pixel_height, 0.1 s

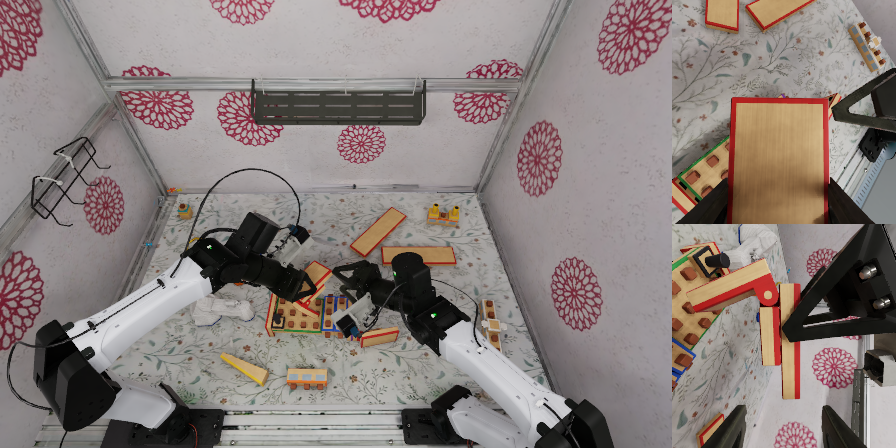R 3 665 380, -81 36 47, -29 -93 22, 55. L -84 679 383, 60 77 19, 66 -36 -66, 63. Camera 890, -1 77 63, 100 1 0

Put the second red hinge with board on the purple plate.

R342281225500500500501 L305286204498503501459
